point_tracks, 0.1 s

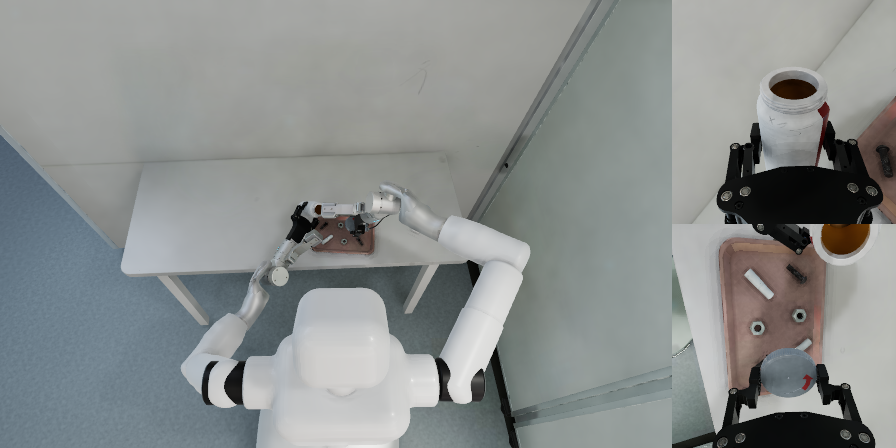R 59 -2 1311, -28 19 94, 1 -98 20, 50. L -86 -44 1361, 43 -79 43, 66 60 46, 52. Camera 1257, 2 -51 -86
0: (367.2, 215.6, 1.198)
1: (354.2, 234.0, 1.304)
2: (354.3, 212.8, 1.318)
10: (293.4, 240.0, 1.310)
11: (317.6, 217.6, 1.378)
12: (302.9, 204.4, 1.345)

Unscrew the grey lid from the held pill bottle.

0: (373.5, 215.2, 1.204)
1: (362.0, 229.4, 1.314)
2: (362.6, 220.7, 1.322)
10: (293.4, 240.0, 1.310)
11: (313.6, 213.9, 1.369)
12: (307.1, 208.1, 1.354)
